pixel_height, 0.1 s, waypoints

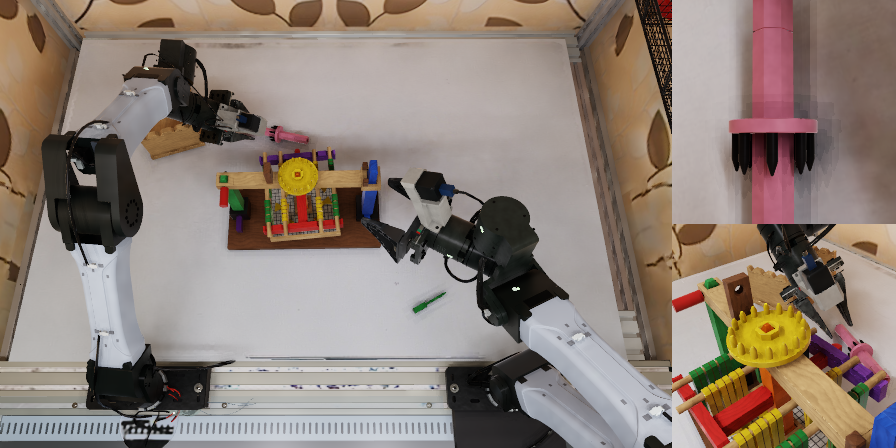R 68 639 254, -83 19 52, 54 9 84, 75. L -176 821 490, 66 74 13, -24 37 -90, 33. Camera 856, 0 94 33, 100 0 0

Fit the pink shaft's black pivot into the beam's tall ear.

R383203218500501500499 L259129029503499500501
